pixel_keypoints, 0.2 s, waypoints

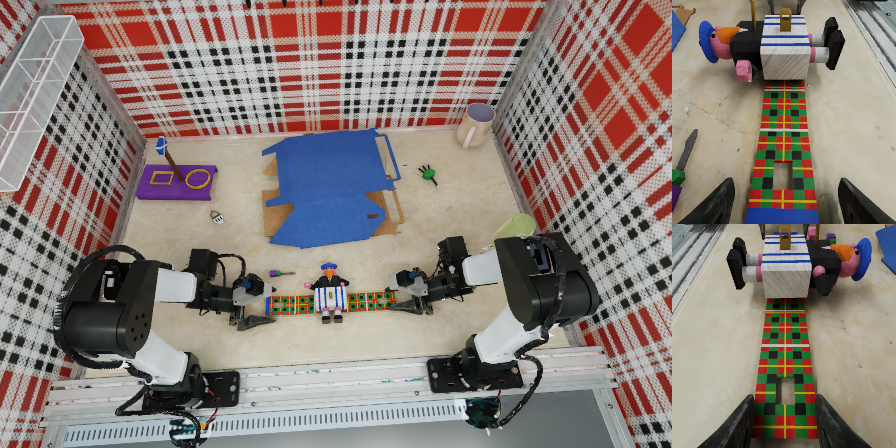R 135 183 887, -86 30 41, -5 -85 52, 45. L -158 196 878, 86 22 46, 6 85 -52, 75. Camera 874, 0 -52 -86

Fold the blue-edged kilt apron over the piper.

R602595500557626504553597496 L386609502435650500436589504
